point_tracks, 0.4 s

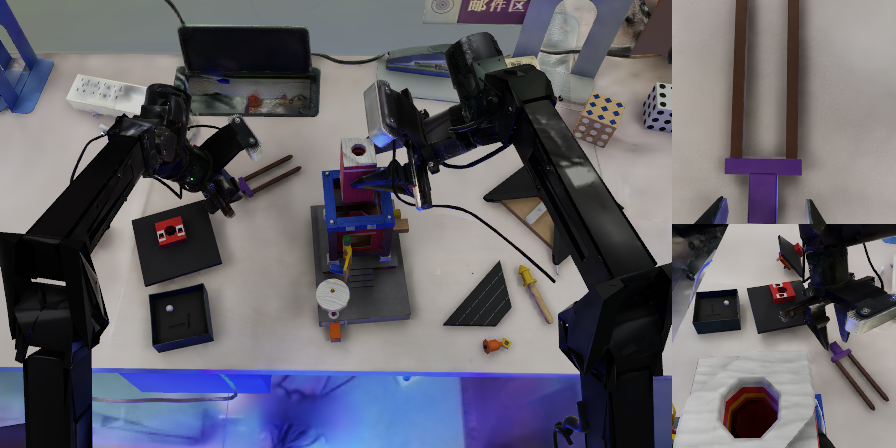R 28 -70 779, -87 30 39, -9 -87 48, 40. L -165 -58 989, 41 20 89, 53 74 -41, 39. Camera 862, -1 -48 -88
0: (448.5, 133.8, 0.731)
1: (361.1, 188.5, 0.764)
2: (356.0, 148.7, 0.793)
10: (184.9, 166.5, 0.882)
11: (241.1, 200.9, 0.976)
12: (223.9, 174.3, 1.001)

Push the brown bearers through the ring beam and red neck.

0: (448.7, 133.7, 0.732)
1: (360.8, 184.4, 0.767)
2: (356.7, 152.6, 0.790)
10: (187.3, 168.9, 0.892)
11: (241.9, 202.0, 0.988)
12: (225.3, 177.2, 1.011)
